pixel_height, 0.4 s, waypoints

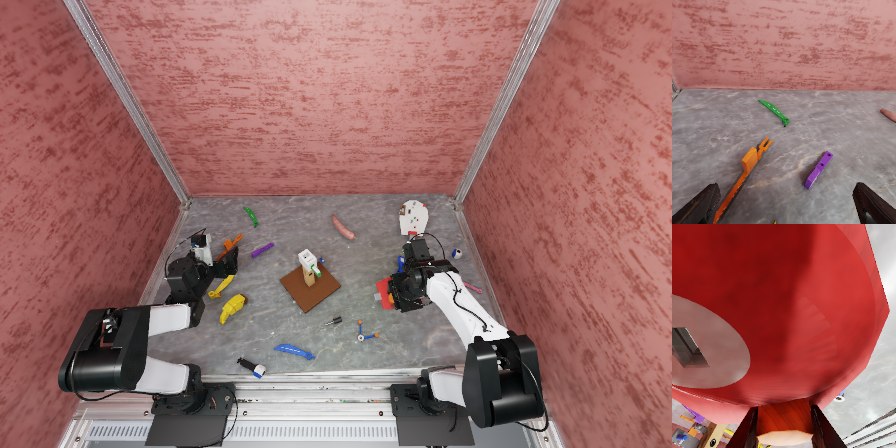R 168 785 368, -28 94 19, 23 26 -94, 30. L -356 747 510, 14 24 96, 99 -9 -12, 90. Camera 889, 0 77 64, 100 0 0

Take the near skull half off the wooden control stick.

R399306062473523510470 L222250142
